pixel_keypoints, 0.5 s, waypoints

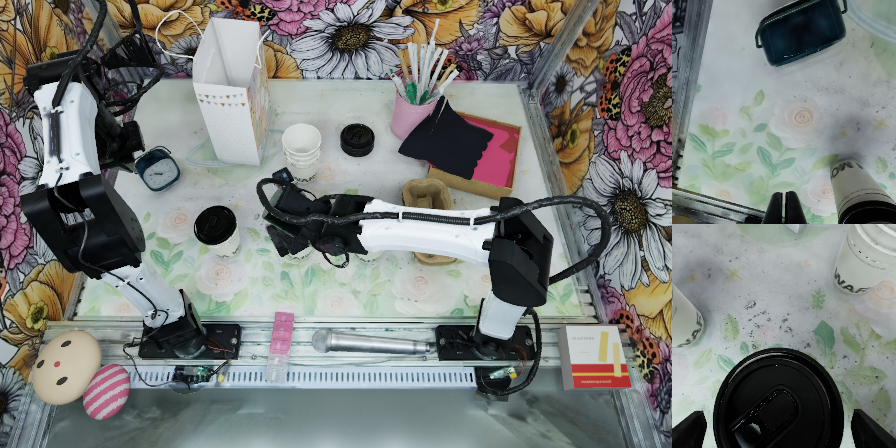R -80 -3 843, -33 -11 94, 85 -47 25, 88. L -411 -115 829, -5 39 92, 93 -31 19, 5. Camera 889, 2 -46 -89

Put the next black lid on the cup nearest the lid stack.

R505440519462455517510421517 L269361500304411501288418499
